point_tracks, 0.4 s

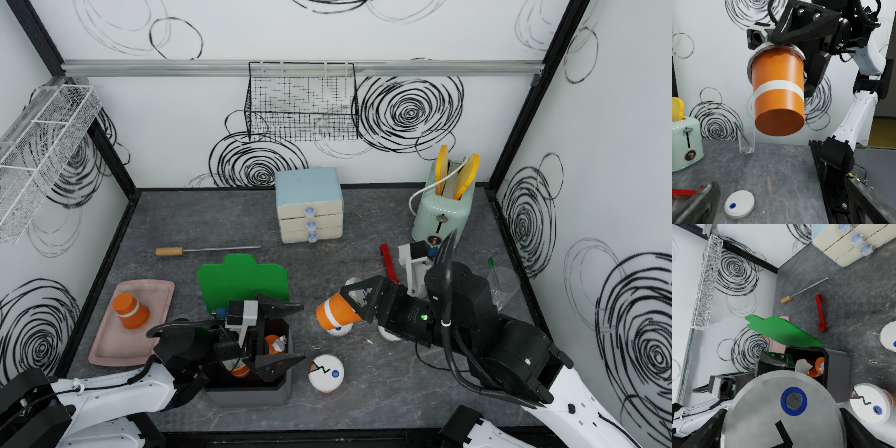R 42 123 624, -73 -12 67, 57 43 70, 74. L -69 185 677, 98 -20 -9, 10 75 -66, 89. Camera 895, 1 -63 -77
0: (428.3, 321.1, 0.544)
1: (346.1, 290.9, 0.591)
2: (376.3, 308.0, 0.657)
10: (231.3, 341.7, 0.688)
11: (297.3, 360.0, 0.641)
12: (295.6, 302.5, 0.713)

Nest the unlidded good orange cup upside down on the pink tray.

0: (428.4, 316.9, 0.537)
1: (347.9, 283.9, 0.585)
2: (372.3, 299.3, 0.644)
10: (230.3, 337.6, 0.677)
11: (296.6, 352.1, 0.626)
12: (292.4, 293.0, 0.695)
